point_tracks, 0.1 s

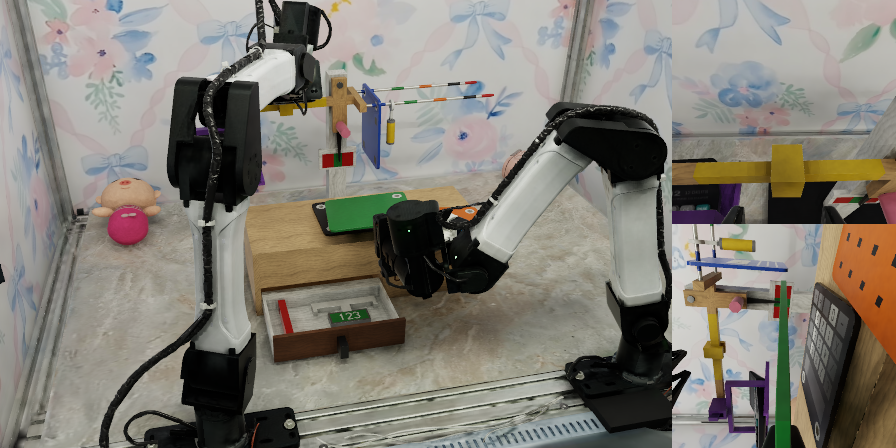R 79 -4 1091, -22 -42 88, 9 89 44, 4. L -89 -240 1191, -16 -6 98, 98 -11 16, 37. Camera 701, 0 -87 -49
0: (407.9, 255.4, 0.985)
1: (384.0, 214.9, 1.086)
2: (384.9, 228.0, 1.096)
10: (292.5, 78.3, 1.073)
11: (301.6, 87.3, 1.195)
12: (269.8, 89.7, 1.186)

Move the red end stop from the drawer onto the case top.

0: (439.4, 231.3, 0.987)
1: (408.9, 196.2, 1.089)
2: (412.5, 206.5, 1.098)
10: (285.4, 86.6, 1.020)
11: (302.9, 106.7, 1.142)
12: (266.4, 107.4, 1.137)
